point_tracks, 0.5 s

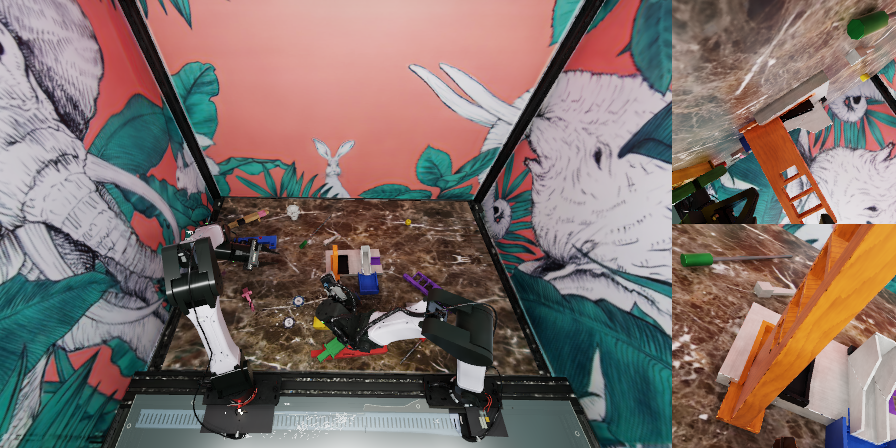R 10 193 863, -9 -51 86, 89 -43 -16, 0. L -209 113 917, 85 19 49, 13 -98 15, 29. Camera 874, 1 -64 -77
0: (343.7, 314.8, 0.760)
1: (336.4, 286.0, 0.864)
2: (342.1, 283.5, 0.861)
10: (237.4, 252.6, 0.858)
11: (275.2, 250.3, 0.921)
12: (272.8, 264.7, 0.913)

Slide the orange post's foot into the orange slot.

0: (348.6, 311.6, 0.749)
1: (341.5, 287.9, 0.862)
2: (345.3, 283.5, 0.856)
10: (237.5, 250.8, 0.858)
11: (275.3, 248.6, 0.920)
12: (272.8, 263.1, 0.914)
